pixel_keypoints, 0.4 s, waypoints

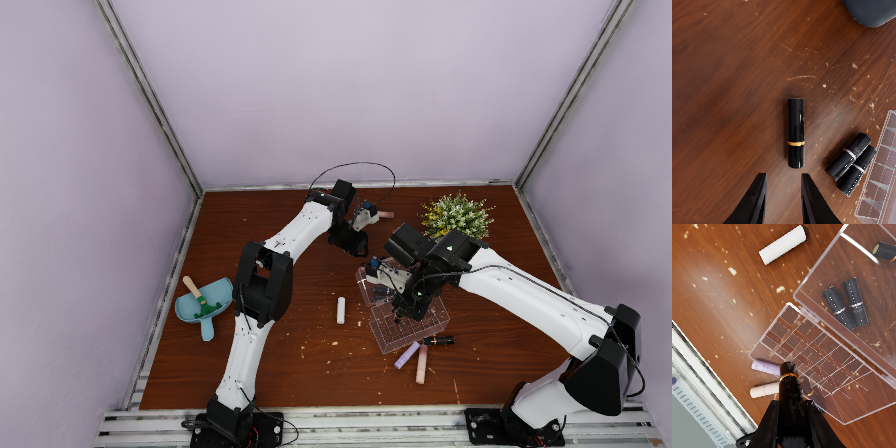R 147 185 750, -19 57 80, 51 -64 57, 18. L 73 78 957, 51 52 69, 63 32 -71, 26. Camera 868, -2 -63 -78

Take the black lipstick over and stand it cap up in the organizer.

R583597517561630529565619513 L508515519533553518524546512
